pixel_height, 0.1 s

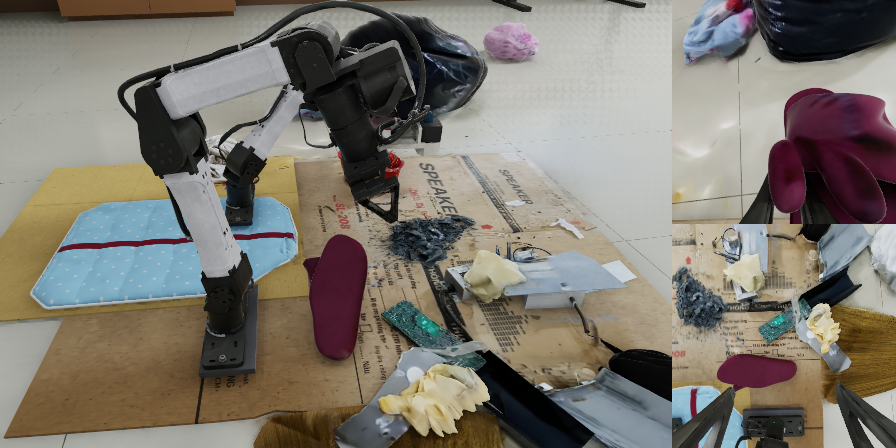R 74 373 654, 42 91 6, 8 2 -100, 92. L 113 573 1548, -13 73 67, 99 16 2, 18. Camera 687, 0 54 84, 100 0 0

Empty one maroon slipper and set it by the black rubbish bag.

R384197315 L362113109510496514482
